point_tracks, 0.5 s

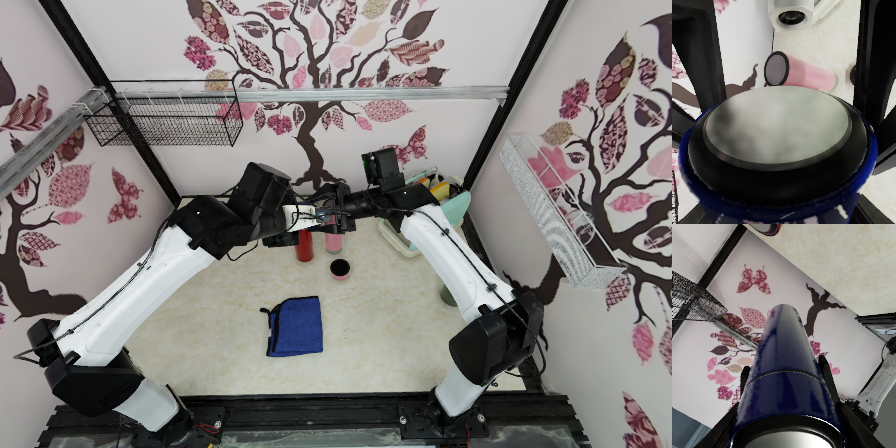R -54 -22 613, -92 16 35, 14 99 -9, 63. L -100 -16 627, 25 -10 96, 12 99 7, 66. Camera 798, 0 -64 -77
0: (363.4, 204.3, 0.572)
1: (309.5, 196.1, 0.617)
2: (314.3, 232.8, 0.610)
10: (265.9, 221.8, 0.512)
11: (294.4, 235.7, 0.630)
12: (289.6, 198.3, 0.624)

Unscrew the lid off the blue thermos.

0: (363.3, 204.1, 0.572)
1: (310.6, 204.9, 0.615)
2: (313.1, 223.4, 0.611)
10: (265.9, 221.7, 0.512)
11: (295.1, 240.7, 0.631)
12: (288.8, 192.5, 0.623)
